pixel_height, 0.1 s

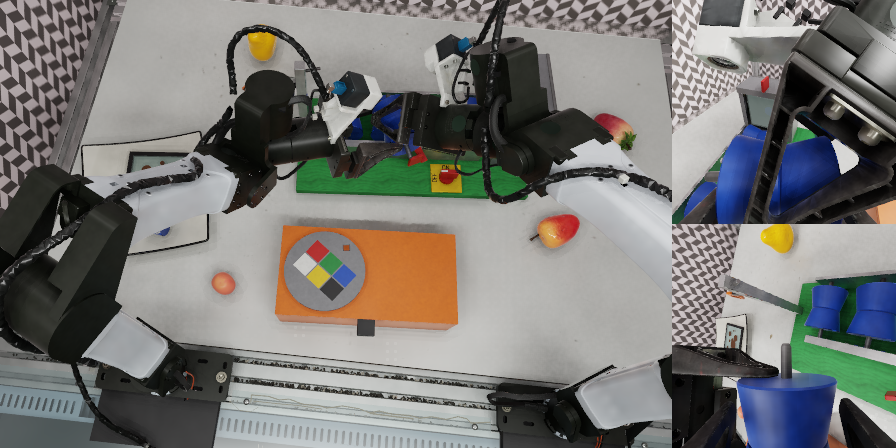R 94 602 366, -66 63 42, 74 64 20, 71. L 78 596 356, 94 18 27, 28 -1 -96, 64. Camera 799, 1 94 33, 100 -1 0

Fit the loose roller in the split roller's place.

R397124198502503500501 L386127203500500500459
